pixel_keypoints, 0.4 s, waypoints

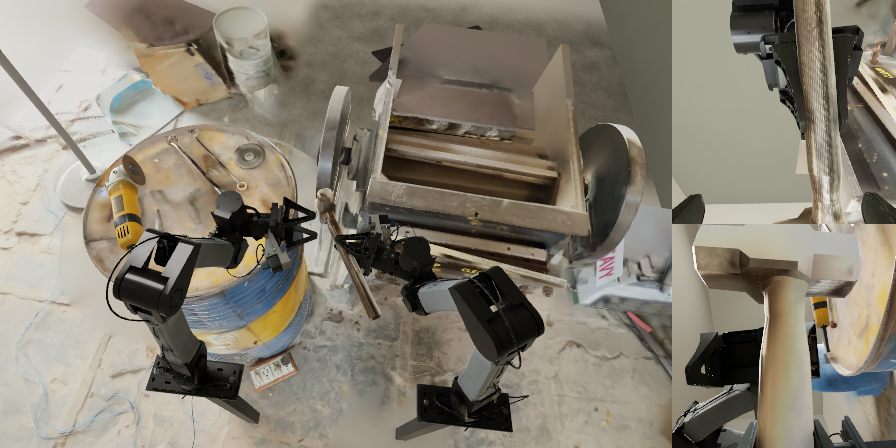R 8 44 929, -92 -34 19, -4 57 82, 28. L -56 5 916, 100 2 0, -1 49 87, 92. Camera 988, 2 -52 -85

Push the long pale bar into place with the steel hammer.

R552555500504525512503531488 L424505515476526510475491522
